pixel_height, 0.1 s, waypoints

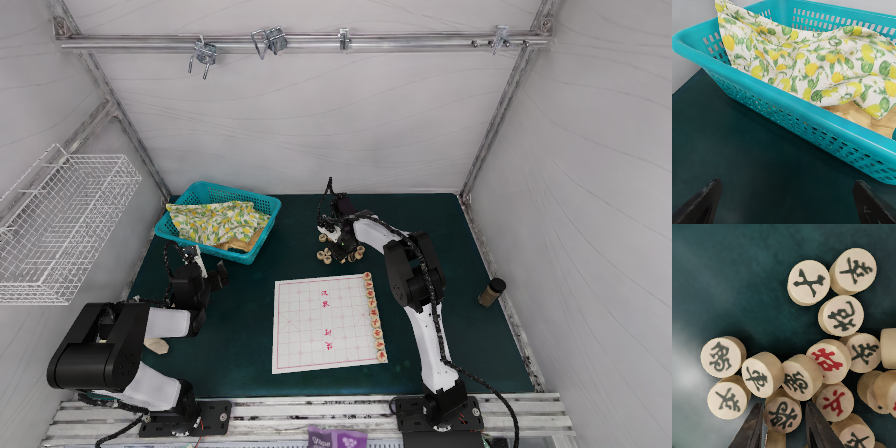R 6 851 592, -26 93 25, 69 0 72, 30. L -391 793 496, -23 42 88, 97 -1 26, 93. Camera 872, 0 77 64, 100 0 0

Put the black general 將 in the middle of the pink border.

R337244065501500501490 L205268079
